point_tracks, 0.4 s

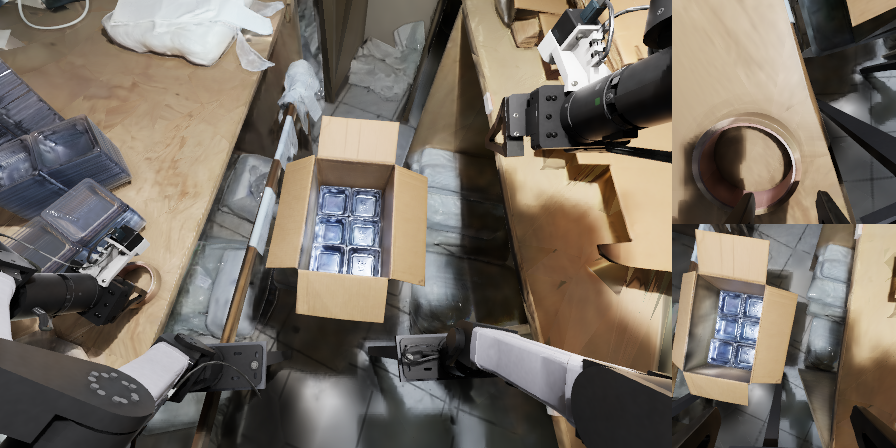R 259 -118 388, -6 -4 100, 100 -5 5, 92. L -380 121 527, 7 17 98, 89 44 -14, 42. Camera 602, 2 -40 -92
0: (617.9, 104.5, 0.269)
1: (486.2, 138.8, 0.385)
2: (565.3, 136.0, 0.392)
10: (65.2, 293.9, 0.409)
11: (143.8, 297.4, 0.523)
12: (117.2, 281.3, 0.531)

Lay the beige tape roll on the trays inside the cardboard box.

10: (67.8, 296.1, 0.410)
11: (146.8, 299.6, 0.522)
12: (121.4, 283.9, 0.532)
